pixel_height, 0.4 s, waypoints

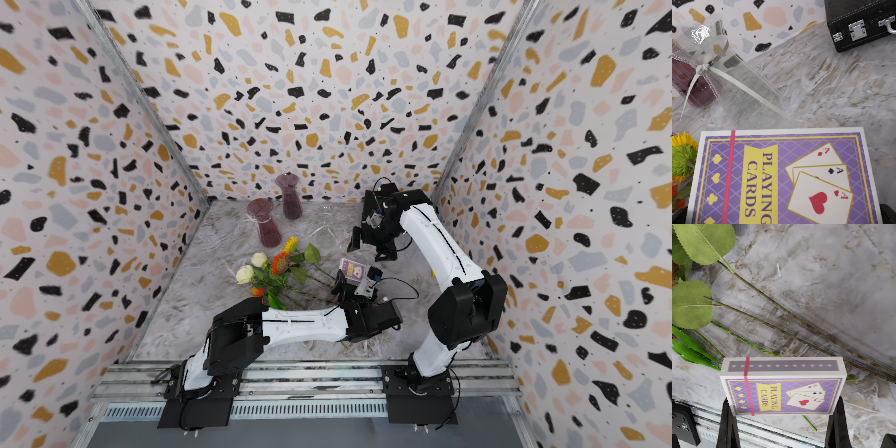R 102 573 369, -40 92 2, 91 40 -6, 98. L 67 648 321, -6 29 95, 91 42 -7, 88. Camera 793, 2 76 64, 100 -2 0

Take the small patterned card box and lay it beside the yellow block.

R363253215500500500500 L351277142500500501494
